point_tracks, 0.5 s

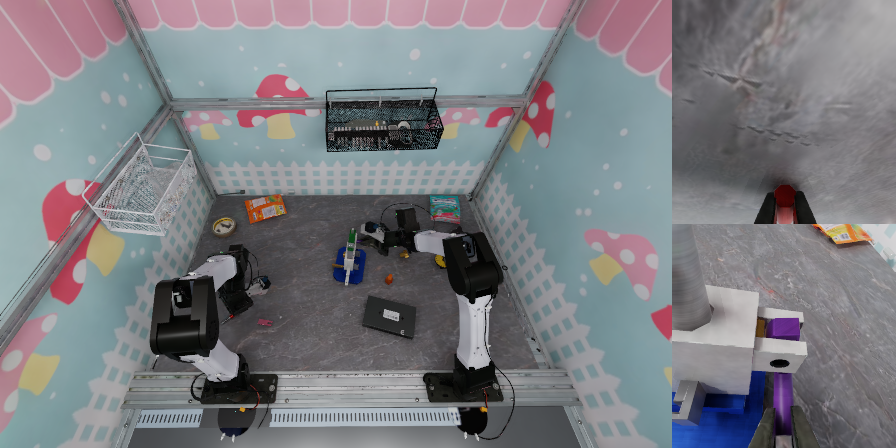R 100 64 1007, -85 11 52, 15 -88 44, 11. L -318 279 880, -20 74 65, 65 59 -47, 11. Camera 876, 0 -63 -78
0: (394.7, 238.7, 0.944)
1: (362.8, 245.5, 1.000)
2: (363.8, 237.7, 1.014)
10: (235.0, 289.3, 0.802)
11: (238.8, 314.8, 0.872)
12: (234.1, 307.6, 0.887)

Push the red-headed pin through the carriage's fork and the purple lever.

0: (394.7, 238.8, 0.944)
1: (363.0, 244.2, 1.003)
2: (363.6, 239.2, 1.011)
10: (234.0, 279.5, 0.780)
11: (238.2, 302.7, 0.860)
12: (234.5, 298.3, 0.867)
